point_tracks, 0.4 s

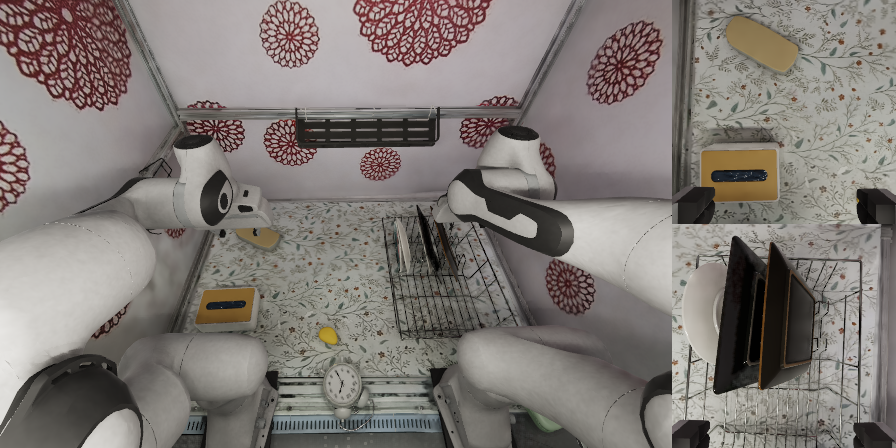R 348 2 746, 2 62 79, 100 -6 1, 78. L -258 23 742, 3 63 77, 100 -4 -1, 78. Camera 897, -1 -64 -76
0: (484.1, 193.2, 0.651)
1: (448.2, 225.8, 0.745)
2: (484.6, 223.7, 0.746)
10: (223.5, 201.2, 0.649)
11: (257.4, 231.9, 0.742)
12: (220.7, 233.4, 0.743)

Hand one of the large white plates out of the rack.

0: (461.9, 191.6, 0.673)
1: (443.3, 223.4, 0.768)
2: (459.2, 221.8, 0.766)
